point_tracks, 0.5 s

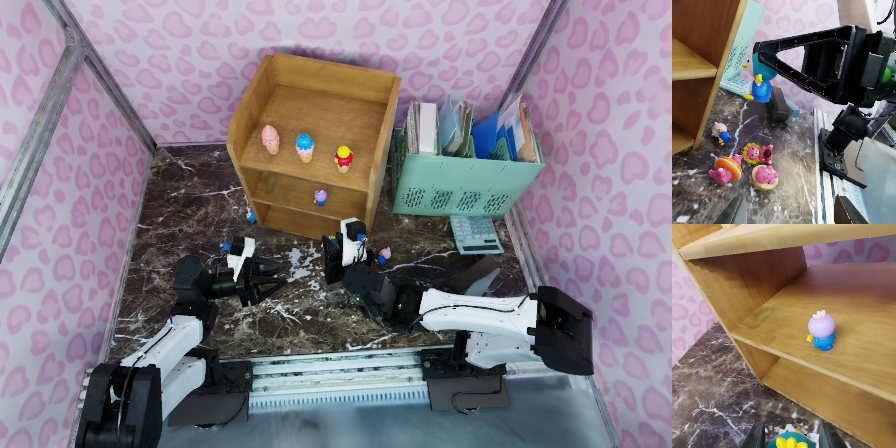R -8 35 810, -44 -66 61, 89 -22 41, 29. L -124 113 819, 98 -16 9, 16 55 -82, 47. Camera 972, -1 -47 -88
0: (358.5, 280.9, 0.737)
1: (322.4, 242.4, 0.800)
2: (342.1, 237.2, 0.820)
10: (225.8, 284.1, 0.808)
11: (281.0, 285.2, 0.791)
12: (279.8, 265.3, 0.846)

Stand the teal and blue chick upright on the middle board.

0: (333.8, 278.0, 0.745)
1: (336.6, 227.2, 0.808)
2: (345.7, 228.1, 0.806)
10: (225.8, 284.1, 0.808)
11: (281.0, 285.2, 0.791)
12: (279.9, 265.3, 0.846)
